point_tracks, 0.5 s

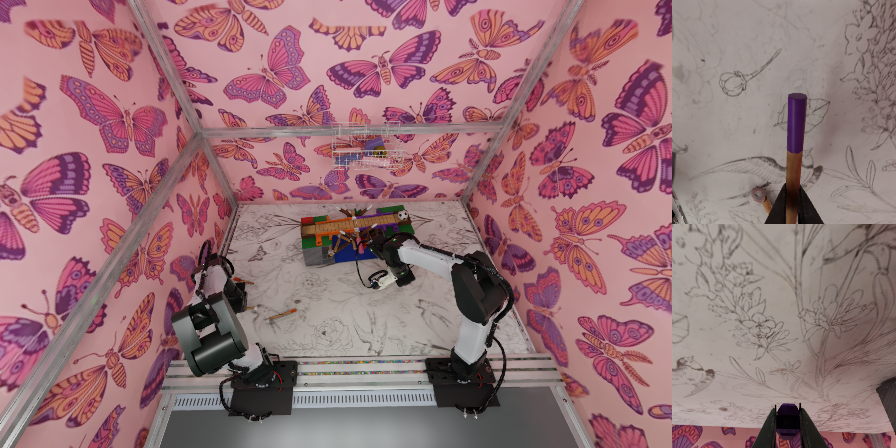R 255 202 903, 38 49 79, -31 -73 61, 15. L -322 293 839, 9 66 74, -12 -74 67, 7. Camera 886, -1 -64 -77
0: (398.4, 266.9, 0.809)
1: (406.4, 282.1, 0.892)
2: (401.9, 274.0, 0.913)
10: (229.0, 292.8, 0.750)
11: (244.1, 304.5, 0.848)
12: (243.0, 312.0, 0.830)

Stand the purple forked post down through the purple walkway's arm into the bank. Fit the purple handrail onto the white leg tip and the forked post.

0: (411.5, 264.9, 0.745)
1: (409.3, 274.3, 0.851)
2: (408.8, 268.7, 0.858)
10: (244.1, 291.2, 0.743)
11: (258.0, 305.0, 0.837)
12: (254.6, 310.3, 0.825)
